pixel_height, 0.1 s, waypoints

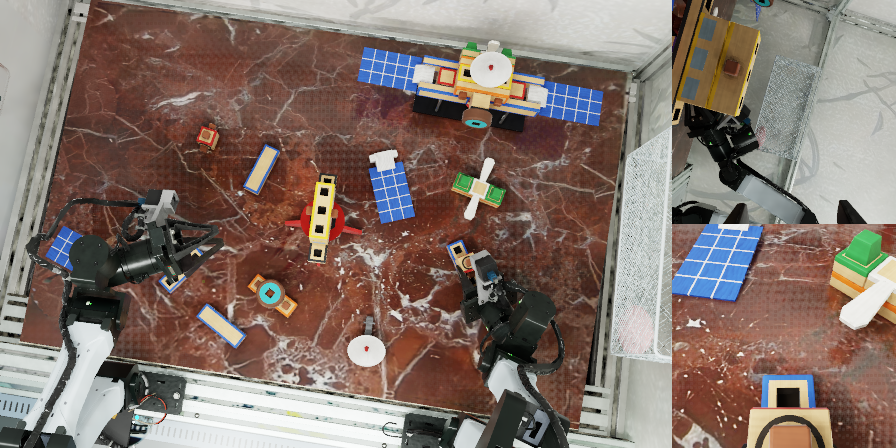R 246 1322 150, -33 50 80, 92 1 38, 31. L -196 1124 176, 95 5 30, -6 -95 32, 39. Camera 1361, 0 98 17, 100 0 0

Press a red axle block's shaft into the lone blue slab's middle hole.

R464281007484504503469 L213238238501500500500
